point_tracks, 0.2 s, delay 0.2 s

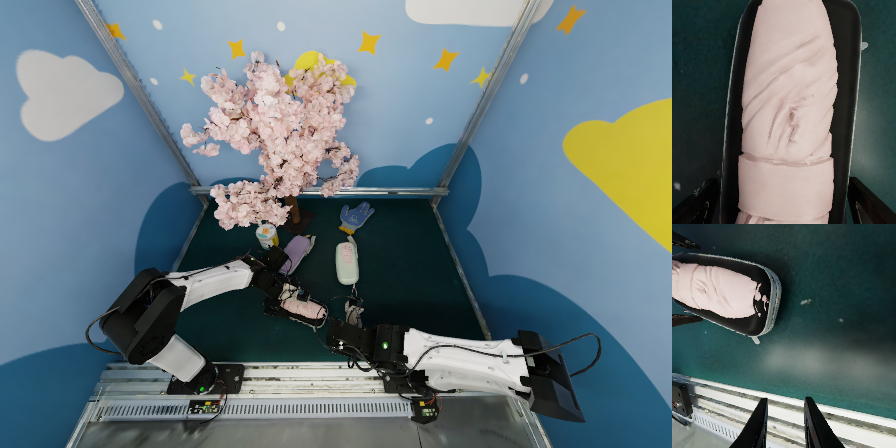R 4 338 649, -42 32 85, 88 37 30, 27. L -155 274 762, 40 66 64, -26 75 -61, 89. Camera 803, 2 -63 -78
0: (357.9, 344.2, 0.547)
1: (330.2, 336.5, 0.642)
2: (344.2, 339.9, 0.656)
10: (271.0, 286.4, 0.686)
11: (285.1, 318.8, 0.729)
12: (297.1, 288.4, 0.796)

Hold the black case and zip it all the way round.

0: (357.8, 344.2, 0.547)
1: (330.1, 336.5, 0.642)
2: (344.3, 339.9, 0.656)
10: (261.2, 286.1, 0.699)
11: (280.8, 319.6, 0.723)
12: (294.4, 288.8, 0.790)
